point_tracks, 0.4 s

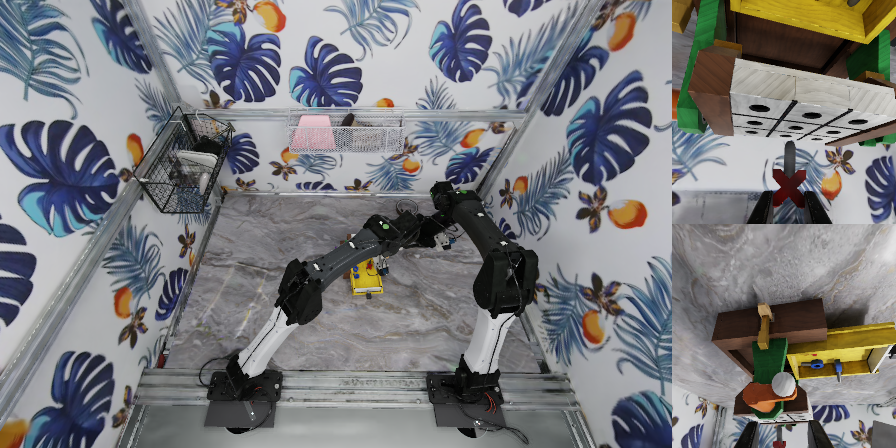R 233 58 919, -54 48 69, -13 77 -63, 29. L 100 39 913, -20 -9 97, -94 29 -17, 19. Camera 907, 0 -63 -78
0: (435.8, 224.1, 0.835)
1: (406.9, 235.7, 0.934)
2: (407.4, 247.9, 0.903)
10: (380.0, 241.4, 0.796)
11: (361.3, 237.7, 0.909)
12: (372.3, 234.1, 0.916)

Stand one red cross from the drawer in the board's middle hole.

0: (435.8, 224.1, 0.835)
1: (406.9, 235.5, 0.934)
2: (407.4, 248.1, 0.903)
10: (379.8, 241.9, 0.796)
11: (363.0, 237.7, 0.911)
12: (370.6, 235.3, 0.916)
